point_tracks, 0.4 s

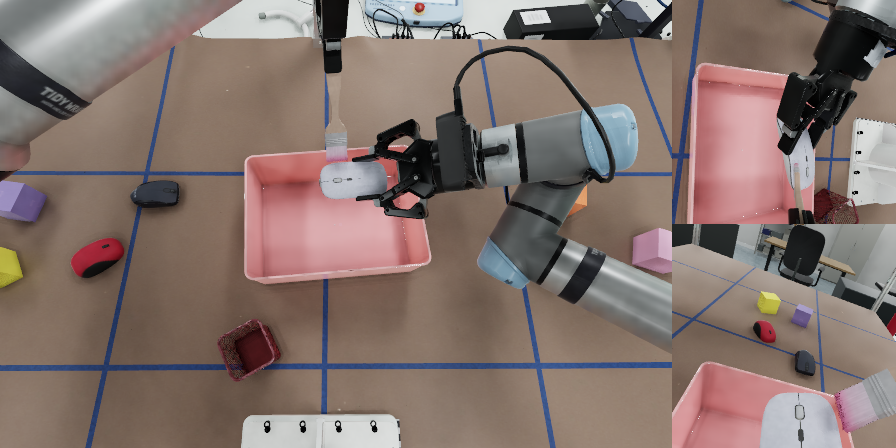R 39 -68 531, -88 9 47, -10 -100 2, 56. L -4 -204 432, 5 78 63, 12 62 -78, 6. Camera 684, 1 -34 -94
0: (440.8, 166.2, 0.475)
1: (363.5, 204.0, 0.530)
2: (358.7, 155.0, 0.531)
10: (326.6, -63.4, 0.357)
11: (333.9, 63.8, 0.422)
12: (331.6, 58.6, 0.442)

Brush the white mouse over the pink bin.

0: (440.8, 166.2, 0.474)
1: (362.2, 191.0, 0.530)
2: (360.0, 168.0, 0.531)
10: (326.0, -71.0, 0.353)
11: (333.0, 58.1, 0.420)
12: (331.2, 54.2, 0.436)
